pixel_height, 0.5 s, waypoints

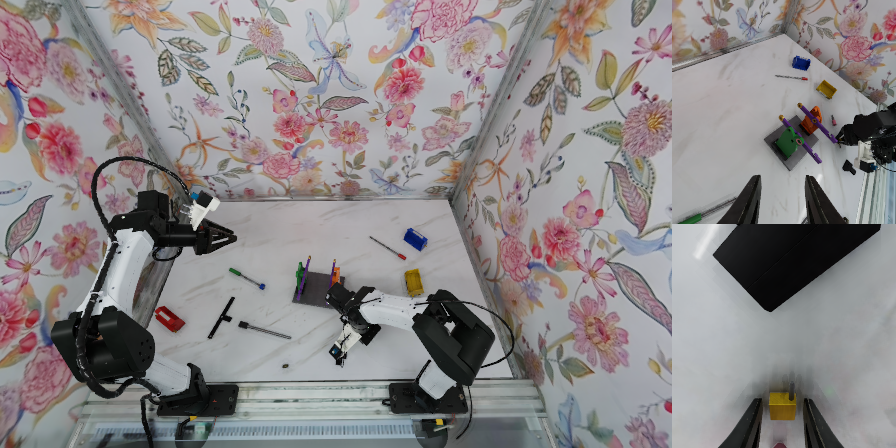R 77 887 303, 9 99 11, -71 -1 71, 31. L -286 609 460, 81 48 35, 54 -36 -76, 33. Camera 901, 0 77 64, 100 0 0

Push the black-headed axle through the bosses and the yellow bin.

R361330020500500500501 L230236292500500500501
